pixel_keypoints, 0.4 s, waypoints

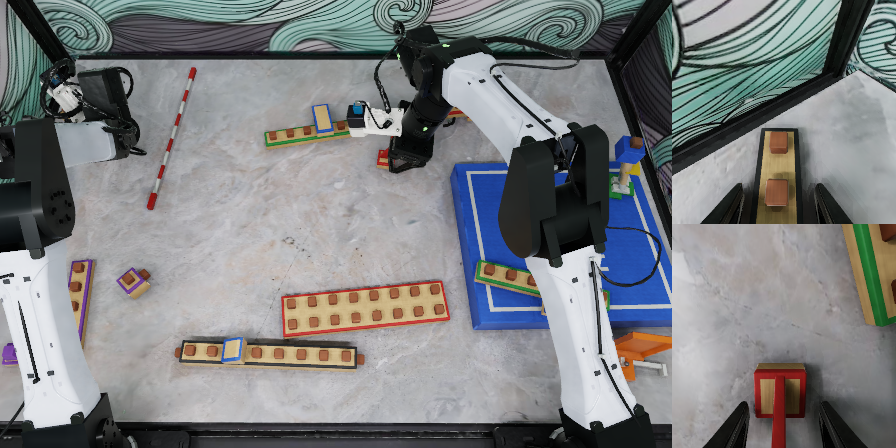R 109 -121 845, -25 41 88, 16 -88 45, 51. L -480 -194 889, -69 -23 68, 59 -73 35, 51. Camera 717, 0 -45 -89

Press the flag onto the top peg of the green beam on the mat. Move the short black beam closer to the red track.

R584341501555426500560375502 L270356499264329501232367499
